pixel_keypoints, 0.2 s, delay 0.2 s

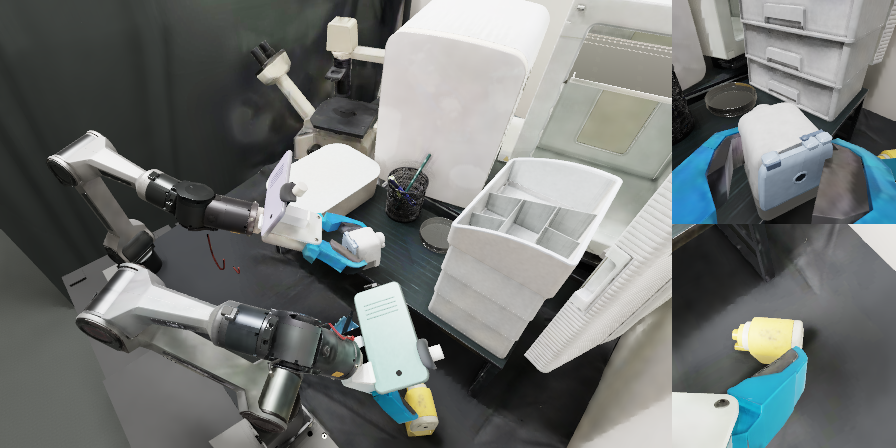R 113 273 670, 60 45 66, 17 73 -66, 122. L 51 46 725, 95 24 21, -3 72 -69, 54. Camera 789, 0 -69 -72

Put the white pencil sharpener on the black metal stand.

R526709500553672502577797497 L513545528571573551568550514
